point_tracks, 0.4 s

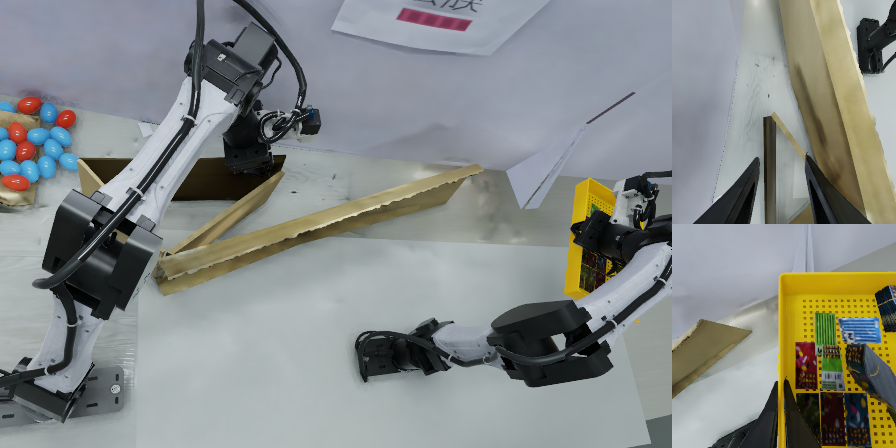R 451 9 905, -16 -20 97, 87 43 23, 3. L -123 -106 797, 16 35 92, 18 91 -38, 44. Camera 917, 38 -30 -88
0: (625.6, 244.4, 0.789)
1: (573.7, 226.0, 0.902)
2: (583.1, 231.3, 0.907)
10: (235.1, 119.5, 0.686)
11: (263.5, 176.7, 0.785)
12: (258.8, 143.0, 0.809)

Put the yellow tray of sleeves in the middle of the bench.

0: (614.4, 245.7, 0.760)
1: (556.6, 224.4, 0.869)
2: (565.1, 227.0, 0.875)
10: (223.5, 109.5, 0.634)
11: (256.0, 170.6, 0.735)
12: (248.4, 130.7, 0.758)
